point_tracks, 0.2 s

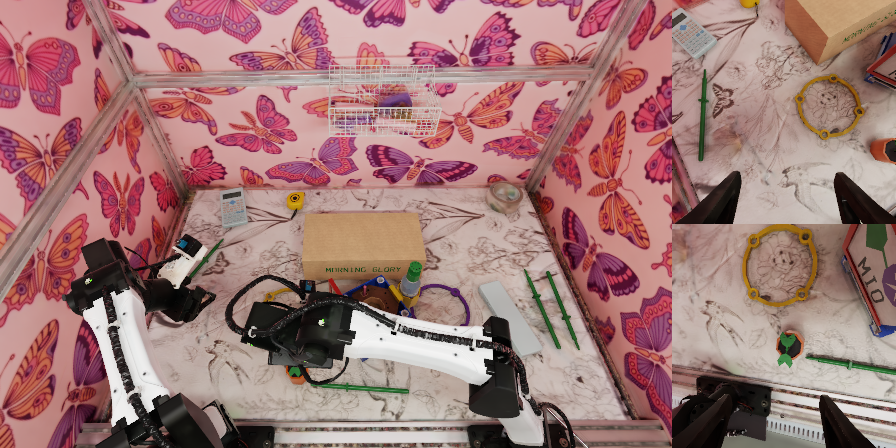R -73 239 699, -21 37 91, 98 12 18, 67. L -283 134 751, 35 7 93, 85 40 -35, 68. Camera 880, -1 -64 -77
0: (306.5, 344.4, 0.590)
1: (275.0, 347.6, 0.691)
2: (320.5, 350.2, 0.706)
10: (149.9, 295.8, 0.639)
11: (214.0, 299.6, 0.735)
12: (183.3, 279.5, 0.766)

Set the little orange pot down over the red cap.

0: (290.9, 356.8, 0.627)
1: (272.0, 358.5, 0.736)
2: (315.8, 361.9, 0.738)
10: (150.0, 295.8, 0.639)
11: (214.0, 299.7, 0.735)
12: (183.3, 279.6, 0.766)
